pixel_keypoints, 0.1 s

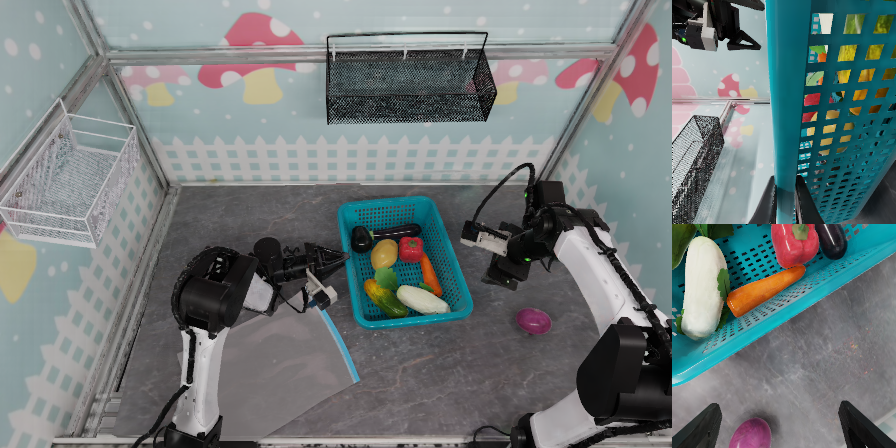R 336 81 859, -22 32 92, 39 -84 38, 85. L 19 81 941, 97 -18 14, 0 63 77, 12. Camera 887, 0 -63 -78

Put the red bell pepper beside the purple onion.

R668519531630578522638512527 L458566500508555496508547504
